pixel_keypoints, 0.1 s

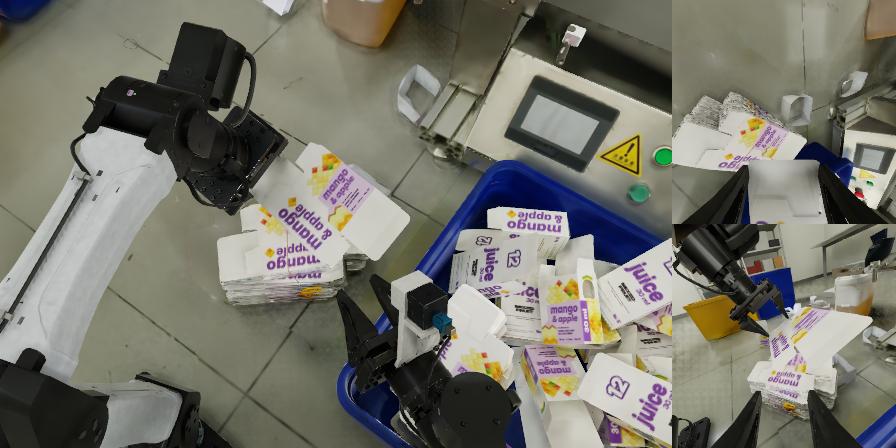R 28 77 609, -51 -73 46, 84 -32 43, 43. L -94 -65 693, 28 11 95, 61 -79 -9, 63. Camera 802, 0 -46 -89

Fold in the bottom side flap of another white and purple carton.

R585736502500605481542591515 L379390500444386500407460500
